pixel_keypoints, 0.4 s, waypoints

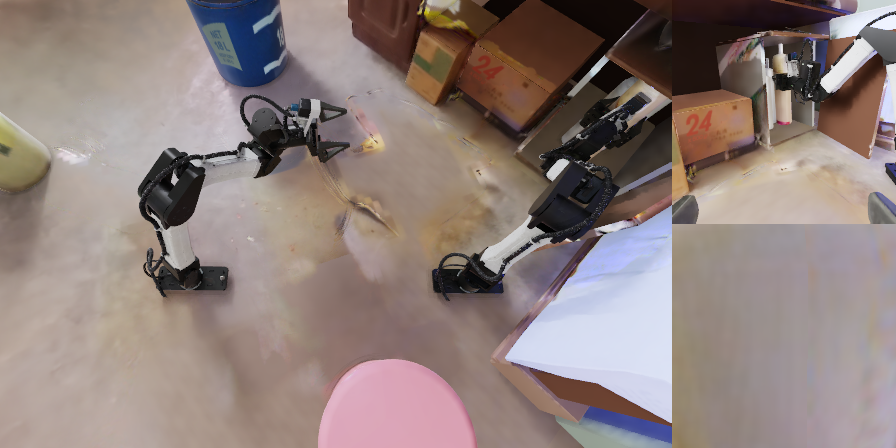R 744 -290 831, 81 -59 4, 58 77 -27, 74. L 18 -237 806, 99 -11 -13, 6 95 -32, 93. Camera 974, 0 -34 -94

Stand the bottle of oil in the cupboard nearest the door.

R748380517778325495794347511 L461368500509389499506327502
